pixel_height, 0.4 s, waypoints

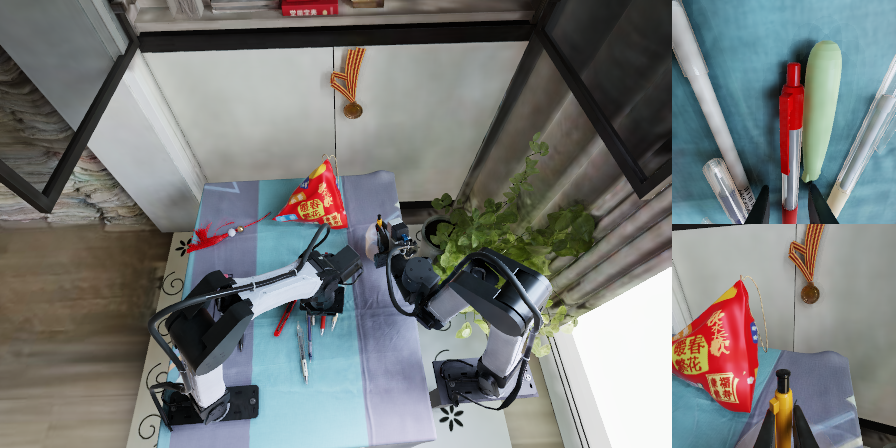R 101 803 462, -34 1 94, 94 1 34, 10. L -45 917 289, 0 100 1, 100 0 -7, 24. Camera 933, -1 86 51, 100 1 0

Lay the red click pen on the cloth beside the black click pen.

R381229121497500498490 L324310015500500500499
